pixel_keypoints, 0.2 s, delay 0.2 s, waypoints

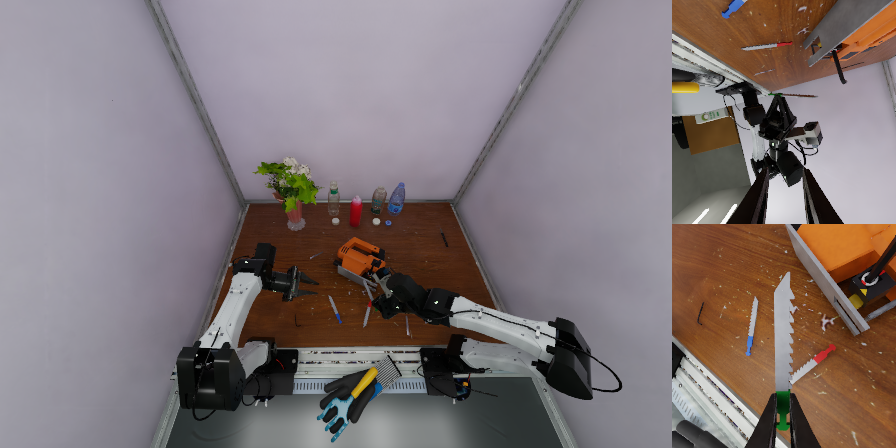R 138 272 773, -53 27 81, 80 -15 58, 10. L -69 205 715, 89 27 37, 10 -90 43, 26. Camera 895, 1 -63 -78

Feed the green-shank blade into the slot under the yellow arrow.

R556613503521612469523605464 L442586500479583503477609497
